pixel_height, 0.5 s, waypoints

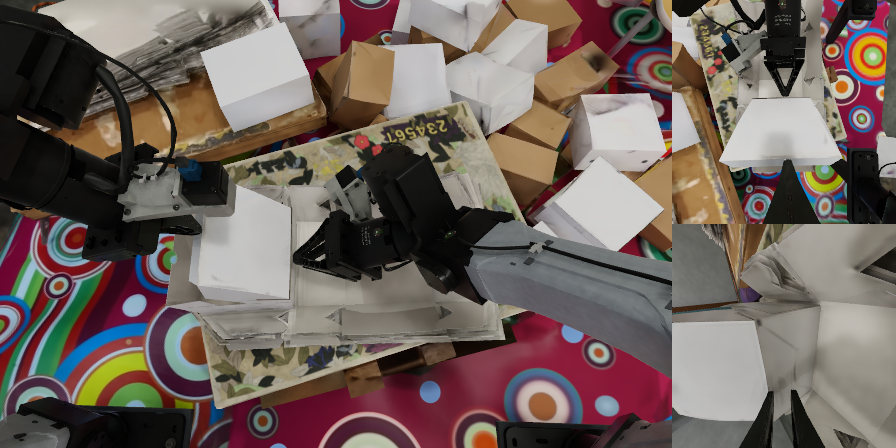R -49 536 145, -84 55 -4, 55 84 -4, 19. L -163 412 145, 46 89 -1, 1 -1 -100, 0. Camera 615, -1 94 34, 100 2 0

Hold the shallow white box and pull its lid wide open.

R306251087504500504499 L171227189500499507500
